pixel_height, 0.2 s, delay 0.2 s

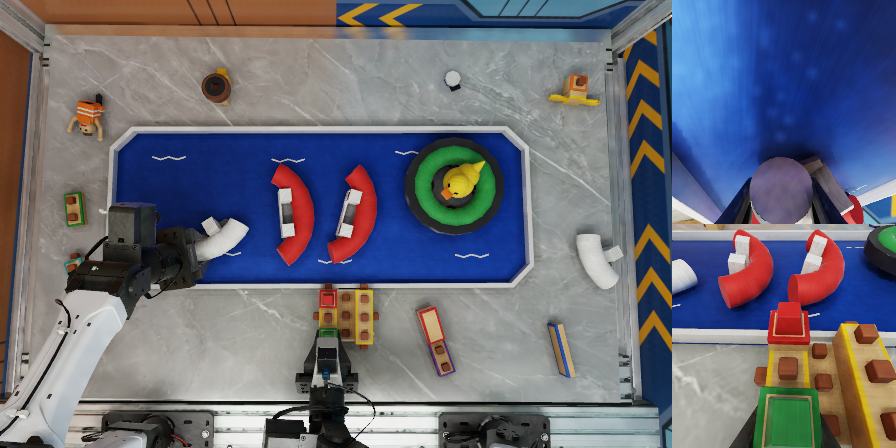R -8 813 -124, 0 51 86, 100 -1 0, 31. L -241 829 31, 32 92 20, -19 -15 97, 41. Camera 860, 1 100 10, 100 -1 0

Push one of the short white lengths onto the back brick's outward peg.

R328340086496499499469 L208250080505524500459
